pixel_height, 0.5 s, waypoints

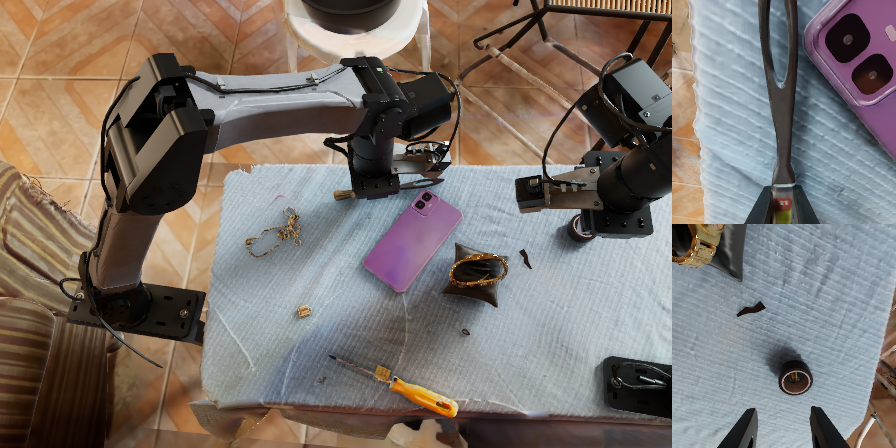R 282 606 240, -5 100 8, 5 -8 100, 36. L 4 696 333, -1 100 0, 12 0 -99, 13. Camera 718, -7 93 36, 100 8 0

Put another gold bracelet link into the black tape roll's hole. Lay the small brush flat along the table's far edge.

R514314108490535501501 L373188018501502500487
